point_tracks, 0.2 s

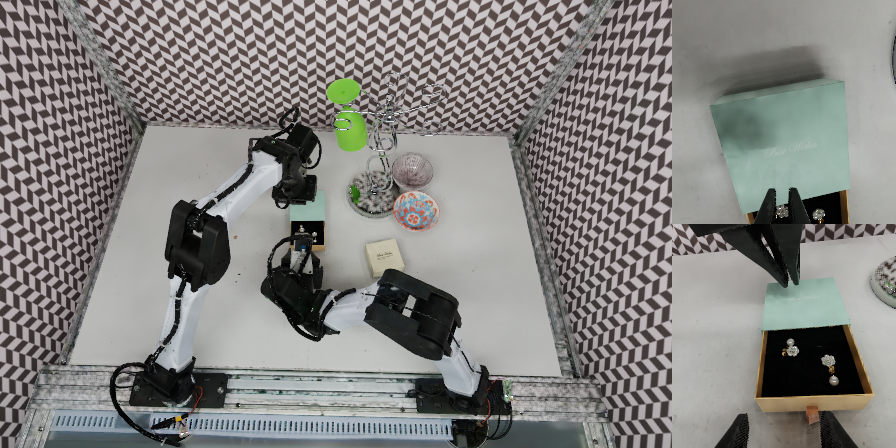R -89 70 993, -9 -63 77, 99 3 14, 42. L -87 -59 1040, 13 32 94, 99 6 -16, 9. Camera 962, 2 -48 -88
0: (300.6, 290.3, 0.900)
1: (286.3, 252.9, 0.988)
2: (312.0, 253.3, 0.997)
10: (290.8, 180.7, 0.928)
11: (307.4, 200.9, 1.038)
12: (296.2, 200.3, 1.043)

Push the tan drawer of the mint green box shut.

0: (304.8, 295.2, 0.916)
1: (293.2, 259.9, 1.011)
2: (318.4, 259.2, 1.013)
10: (292.2, 176.9, 0.929)
11: (307.5, 197.9, 1.040)
12: (296.3, 197.7, 1.044)
